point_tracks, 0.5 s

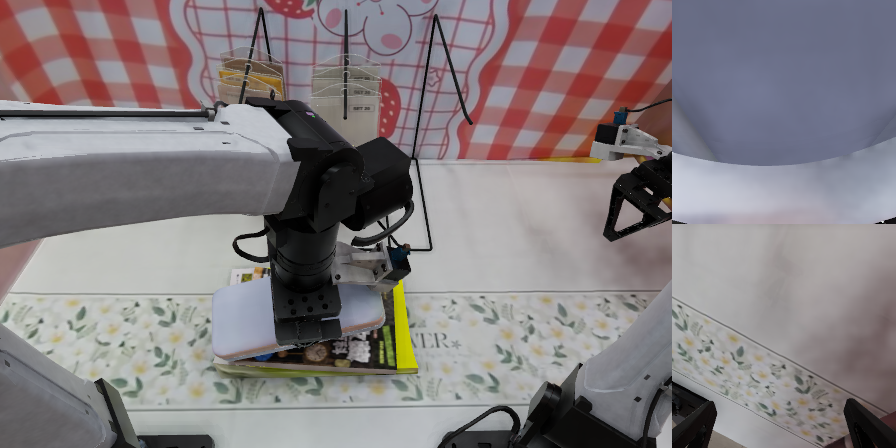R 397 1 567, -22 69 69, 87 -18 46, 94. L -43 97 506, -11 58 81, 17 81 -56, 86. Camera 551, 1 -62 -78
0: (708.1, 151.8, 0.484)
1: (609.6, 232.6, 0.540)
2: (656.2, 217.1, 0.593)
10: (304.8, 252.5, 0.409)
11: (305.5, 349.1, 0.476)
12: (294.6, 267.3, 0.536)

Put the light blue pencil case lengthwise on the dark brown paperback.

0: (708.0, 151.8, 0.484)
1: (609.3, 232.7, 0.540)
2: (656.2, 217.2, 0.593)
10: (339.0, 240.4, 0.433)
11: (316.9, 333.6, 0.495)
12: (314.7, 261.3, 0.555)
